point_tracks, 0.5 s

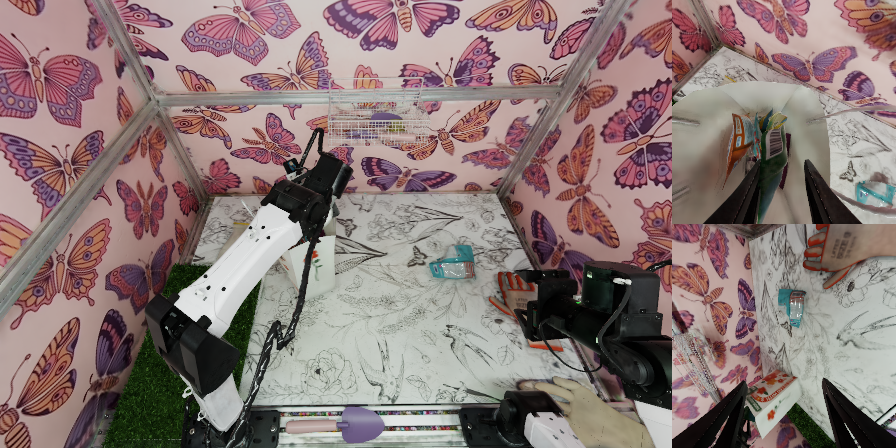R 367 135 562, -5 -11 99, 6 99 11, 78. L -62 -35 686, -15 -8 99, 90 -42 10, 42. Camera 798, -1 -64 -77
0: (575.2, 319.1, 0.443)
1: (521.9, 268.0, 0.557)
2: (521.1, 316.0, 0.568)
10: (313.8, 211.2, 0.567)
11: (321.7, 204.1, 0.689)
12: (298.5, 214.8, 0.683)

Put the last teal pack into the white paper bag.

0: (575.2, 318.9, 0.443)
1: (521.8, 267.9, 0.557)
2: (521.1, 316.1, 0.568)
10: (312.4, 208.6, 0.506)
11: (331.9, 201.8, 0.623)
12: (307.4, 215.1, 0.628)
